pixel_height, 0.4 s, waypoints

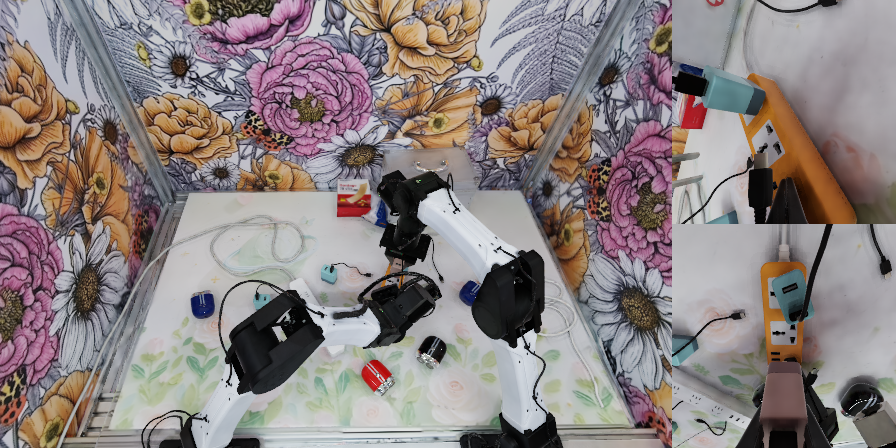R 147 741 507, -5 100 0, 92 5 -38, 25. L 139 838 475, 15 63 77, 39 67 -63, 0. Camera 881, 0 76 65, 100 0 0

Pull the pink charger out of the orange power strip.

R398264128500499497475 L387305019491503507500
